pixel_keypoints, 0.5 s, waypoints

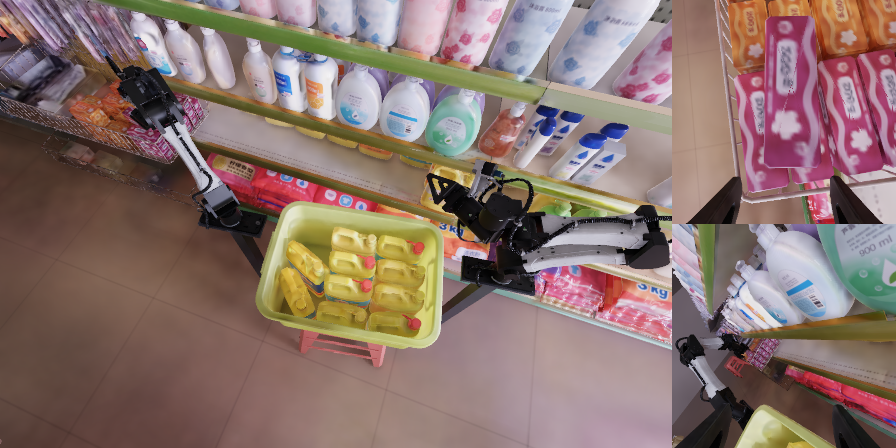R 256 -111 809, -52 -72 46, 62 5 78, 72. L -692 -384 1189, -50 13 86, 50 -77 40, 62. Camera 1077, 0 -46 -89

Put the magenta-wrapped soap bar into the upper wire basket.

R634484500593430496607439503 L316320486324329489306354485
